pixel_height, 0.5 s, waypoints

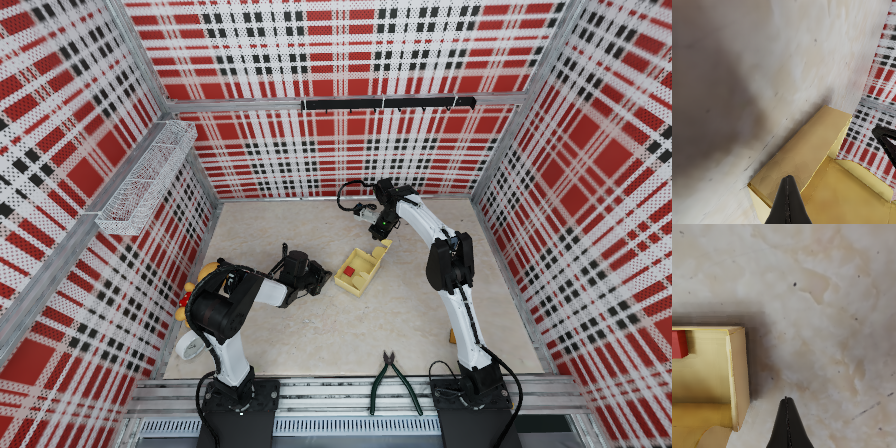R 126 794 601, -25 96 11, 54 4 84, 0. L -43 842 478, 62 58 53, 31 -80 51, 0. Camera 884, -2 77 64, 100 2 0

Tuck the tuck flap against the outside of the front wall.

R396238125507500526500 L331275040
